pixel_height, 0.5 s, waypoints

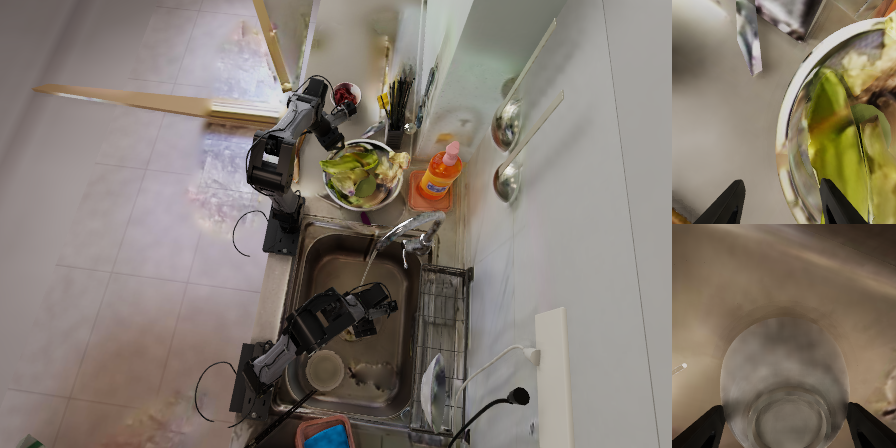R 93 1338 178, 21 98 2, 20 -3 -98, 90. L 3 1110 696, 47 88 10, 46 -15 -88, 56. Camera 1428, 0 94 35, 100 0 0

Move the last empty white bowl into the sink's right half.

R365355090503506496459 L337140318500500500501
